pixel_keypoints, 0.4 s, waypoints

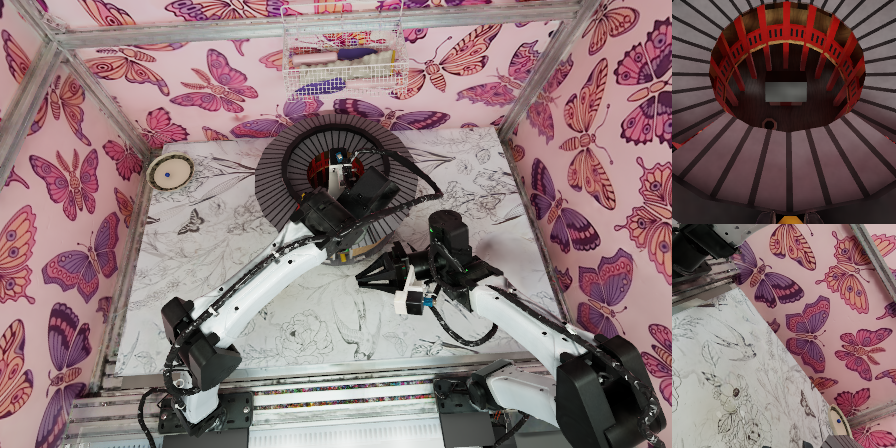R 53 110 662, -97 25 1, -22 -86 -46, 12. L 10 -50 708, -5 -31 95, 99 -10 2, 13. Camera 869, -1 -44 -90

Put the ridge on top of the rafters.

R586561499528591498525576503 L509489505509464504500466505
